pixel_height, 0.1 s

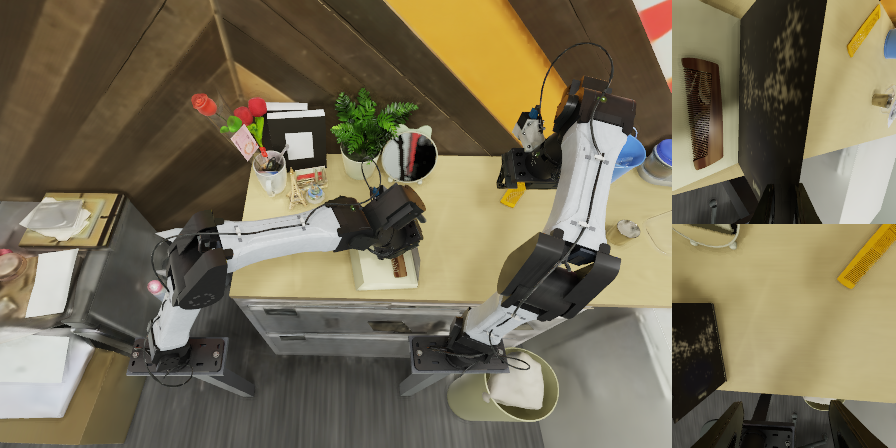R 356 619 444, -7 97 23, 100 7 2, 59. L 161 727 372, 59 76 27, 76 -64 16, 15. Camera 875, -1 87 49, 100 1 0

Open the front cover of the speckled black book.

R512185254500500500499 L393218198499479496498
